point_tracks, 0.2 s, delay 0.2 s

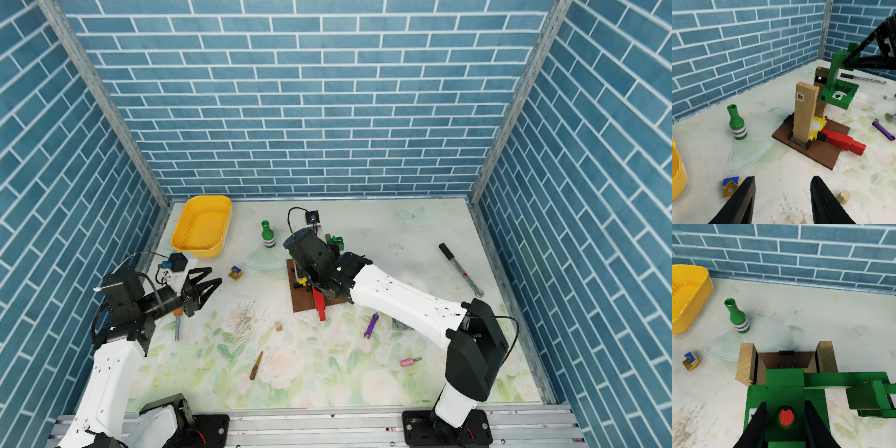R -55 66 828, -18 -21 96, 98 -15 15, 24. L -295 126 790, 67 -36 65, 72 53 -45, 41. Camera 914, 0 -64 -77
0: (320.1, 266.5, 0.713)
1: (305.1, 251.8, 0.825)
2: (322.5, 248.8, 0.831)
10: (161.2, 302.7, 0.712)
11: (219.3, 284.7, 0.776)
12: (205.3, 269.4, 0.803)

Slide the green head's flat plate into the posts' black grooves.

0: (320.0, 266.4, 0.719)
1: (310.2, 251.9, 0.833)
2: (318.0, 250.4, 0.836)
10: (161.2, 302.7, 0.712)
11: (219.4, 284.8, 0.776)
12: (205.4, 269.4, 0.803)
